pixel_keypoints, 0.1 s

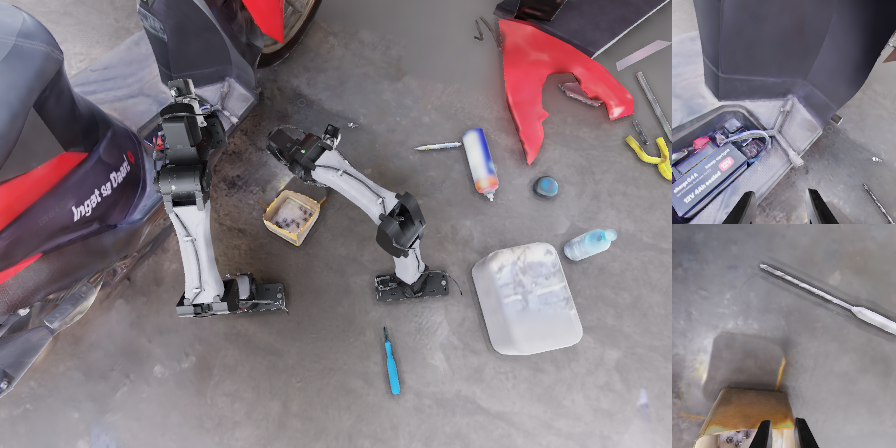R -36 -134 1189, 16 -4 99, 91 40 -13, 15. L -278 -226 968, -7 -64 76, 98 -19 -7, 32. Camera 1298, 0 -27 -96

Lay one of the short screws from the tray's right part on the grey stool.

R465429505474426502483432503 L361383502383336502357344502
